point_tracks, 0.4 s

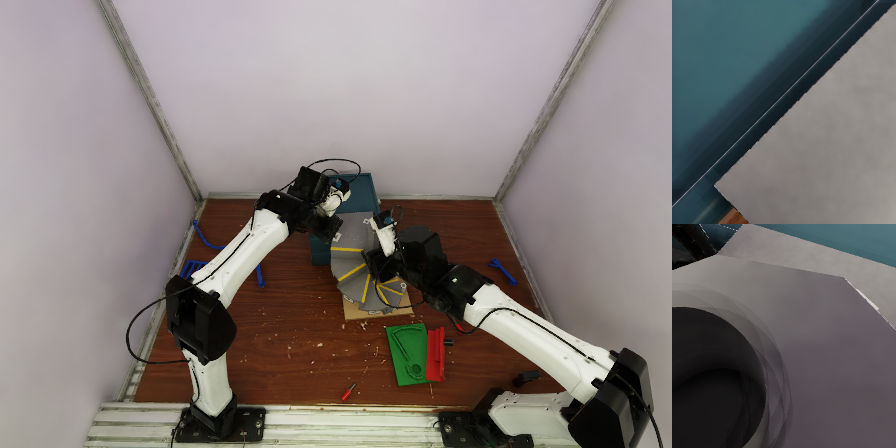R 96 60 760, -43 -24 87, 87 -39 32, 54. L -11 6 831, 39 15 91, 76 50 -41, 0. Camera 874, 0 -64 -77
0: (406.6, 266.2, 0.655)
1: (362.8, 255.1, 0.748)
2: (388.2, 242.4, 0.772)
10: (310.7, 218.5, 0.722)
11: (334.6, 228.2, 0.826)
12: (328.9, 224.4, 0.835)

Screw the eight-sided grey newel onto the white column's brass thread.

0: (420.1, 254.4, 0.651)
1: (364.7, 254.8, 0.714)
2: (381.7, 234.0, 0.752)
